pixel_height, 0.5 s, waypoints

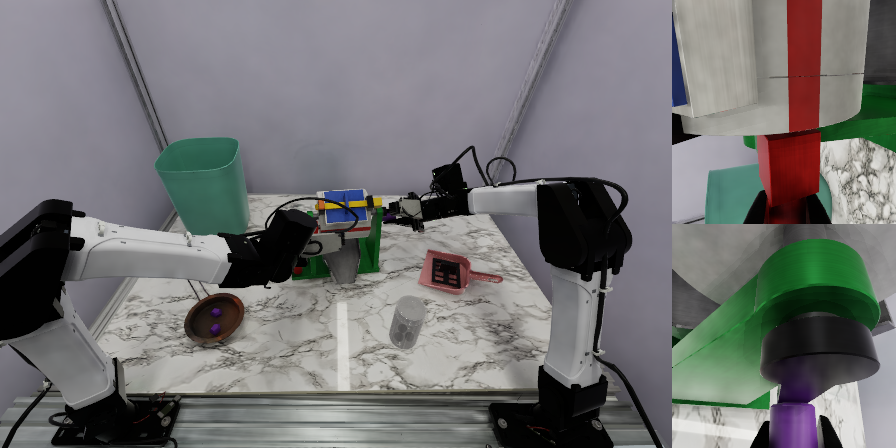R 150 502 635, -85 46 25, -10 -61 78, 23. L -82 449 518, 9 35 93, 4 94 -35, 19. Camera 636, 1 64 77, 100 -1 0

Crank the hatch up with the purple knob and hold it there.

R389225115493503495495 L299230184500500501519
